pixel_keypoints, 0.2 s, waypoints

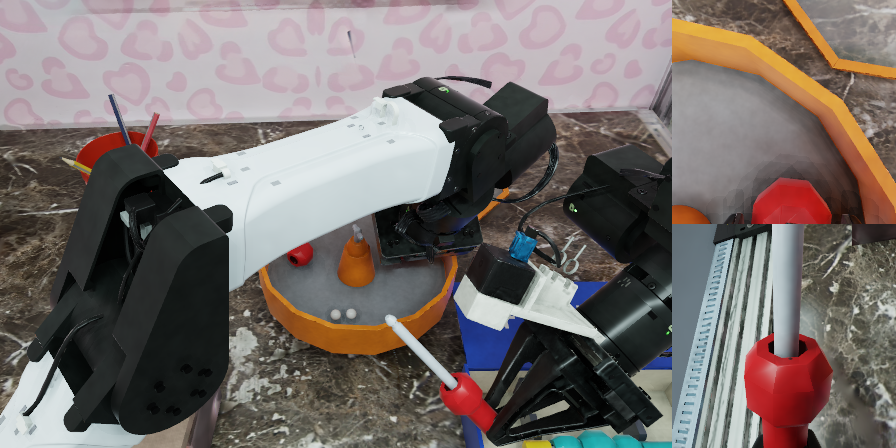R 122 143 423, -73 67 16, -11 -34 93, 15. L 80 18 644, -10 27 96, 98 -12 14, 44. Camera 543, 0 -71 -70

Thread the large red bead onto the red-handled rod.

R798633500671804518661777483 L596480517598522514539535513
